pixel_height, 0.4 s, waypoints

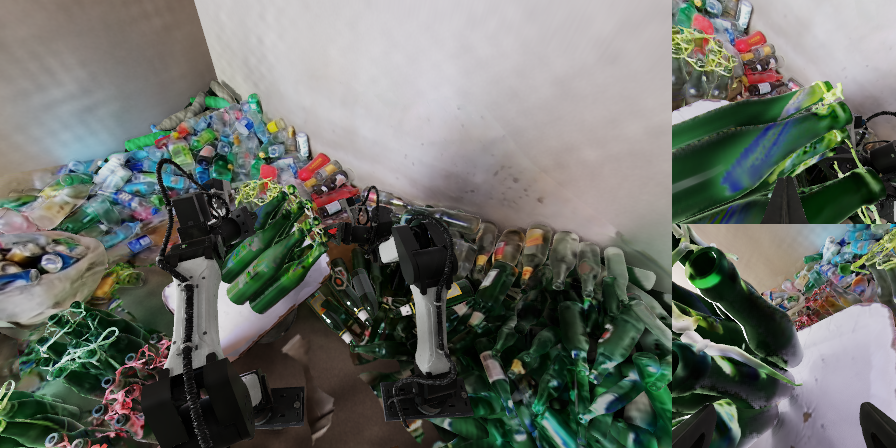R -30 704 555, -98 6 17, 15 76 63, 93. L -202 541 472, 33 46 82, 86 -51 -5, 0. Camera 827, 1 77 64, 100 -1 0

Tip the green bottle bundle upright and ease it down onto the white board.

R321236107491503496501 L253216286500500500500
